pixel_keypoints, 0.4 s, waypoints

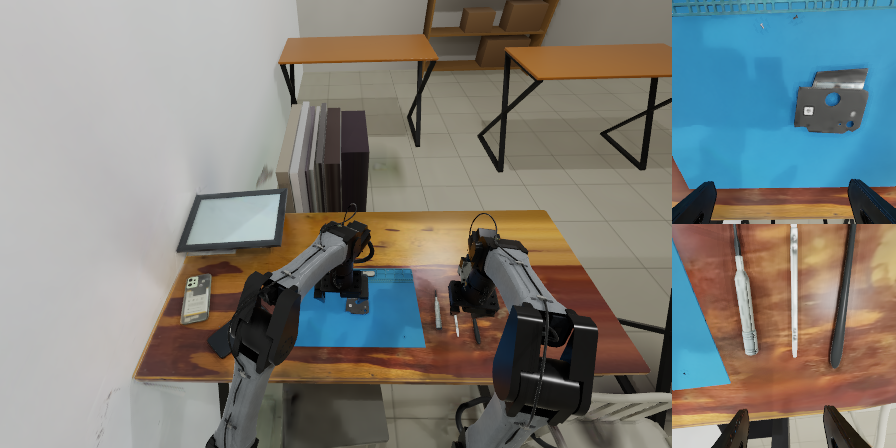R 319 223 779, 1 69 73, 99 10 -11, 50. L 15 204 839, 2 71 70, 100 2 -4, 91. Camera 823, -3 -69 -72

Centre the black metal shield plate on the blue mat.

R641594500610629501643635500 L501567480525607485481605486
